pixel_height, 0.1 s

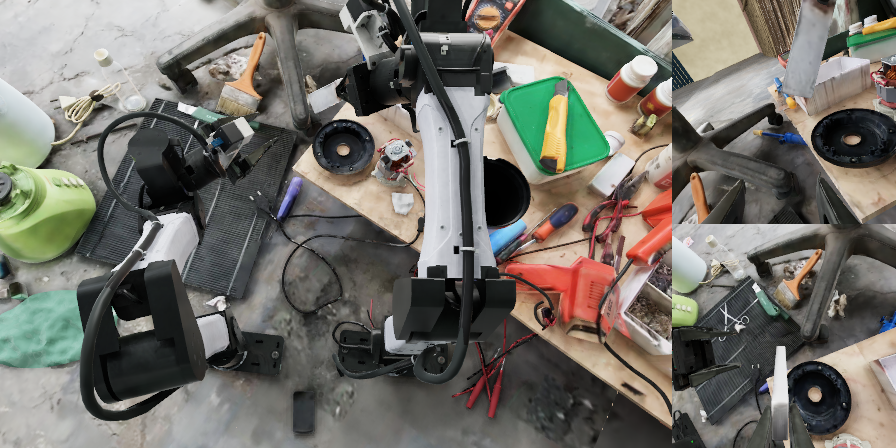R 18 542 402, -57 71 42, 78 31 54, 10. L -121 640 393, 77 8 63, 57 36 -74, 46. Camera 842, 1 94 33, 100 -1 0

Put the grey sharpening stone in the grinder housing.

R366101303495520494490 L261140189488489504501
